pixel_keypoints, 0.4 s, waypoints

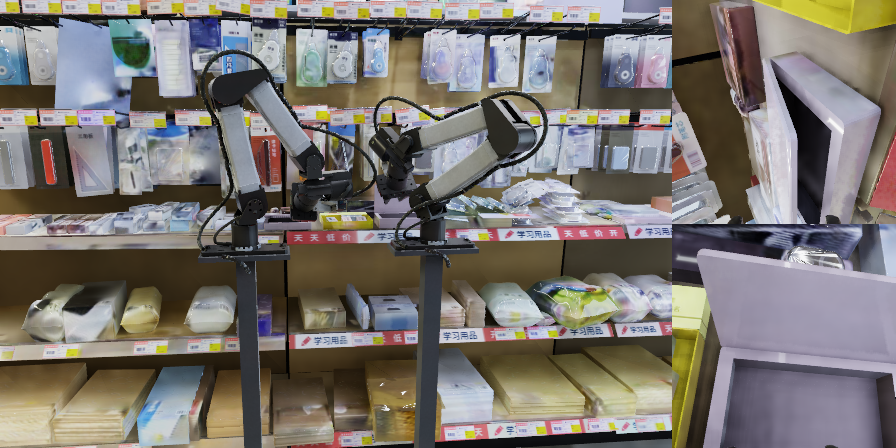R 160 -70 1451, -2 49 87, 98 -18 12, 38. L -104 -36 1400, -27 25 93, 3 97 -26, 36. Camera 329, 0 -98 -22

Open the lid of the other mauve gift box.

R562428500548467500565462499 L471461511462493511462468509
